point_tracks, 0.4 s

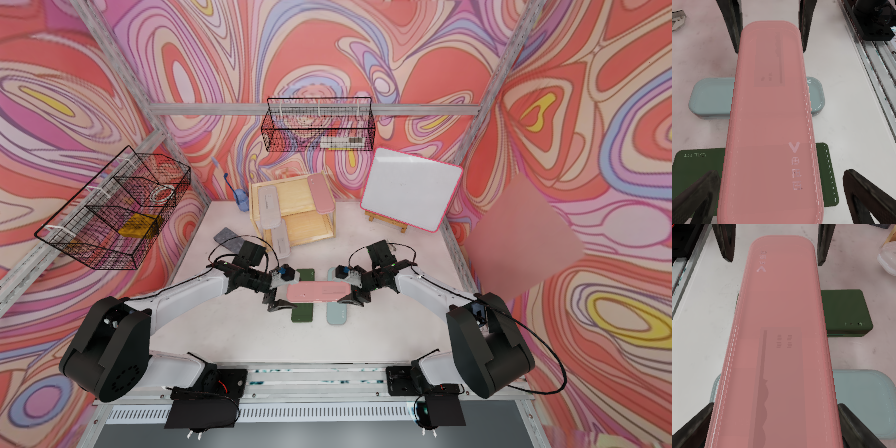R 18 217 717, -78 41 47, 0 -76 65, 67. L -131 218 709, 81 40 43, -3 76 -65, 88. Camera 795, 0 -63 -77
0: (373.4, 280.2, 0.661)
1: (341.7, 304.2, 0.689)
2: (341.3, 278.6, 0.746)
10: (259.6, 281.2, 0.657)
11: (292.8, 309.0, 0.674)
12: (297.7, 276.6, 0.744)

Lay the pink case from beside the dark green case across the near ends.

0: (373.4, 279.7, 0.656)
1: (341.1, 297.4, 0.696)
2: (340.8, 283.6, 0.726)
10: (260.6, 280.3, 0.664)
11: (293.6, 307.0, 0.684)
12: (297.9, 275.0, 0.752)
